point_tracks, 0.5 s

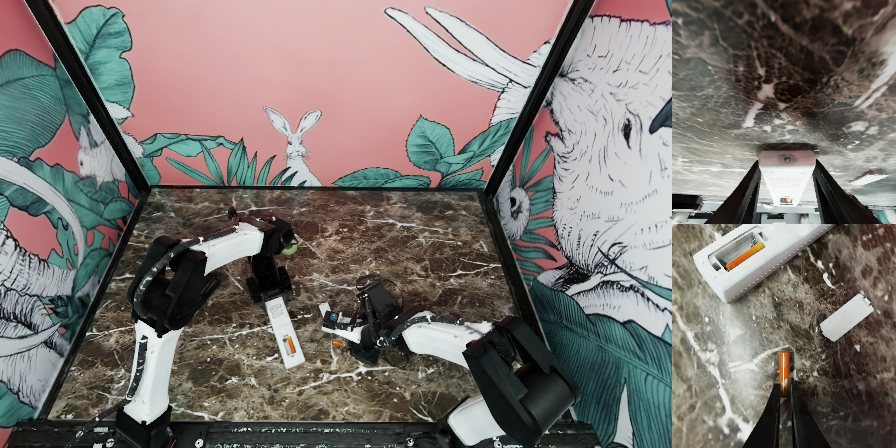R 33 290 875, -48 43 76, 28 -75 60, 9. L -158 208 943, 9 80 60, 92 -30 25, 48. Camera 882, 1 -63 -77
0: (378.3, 334.9, 0.783)
1: (348.3, 350.8, 0.866)
2: (351.4, 339.4, 0.883)
10: (265.3, 270.8, 0.872)
11: (287.5, 299.6, 0.952)
12: (262.1, 308.9, 0.935)

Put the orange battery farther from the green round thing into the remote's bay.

0: (361.0, 336.3, 0.735)
1: (332.4, 344.2, 0.829)
2: (337.4, 335.8, 0.841)
10: (265.2, 271.3, 0.873)
11: (284.9, 300.3, 0.954)
12: (263.4, 307.5, 0.940)
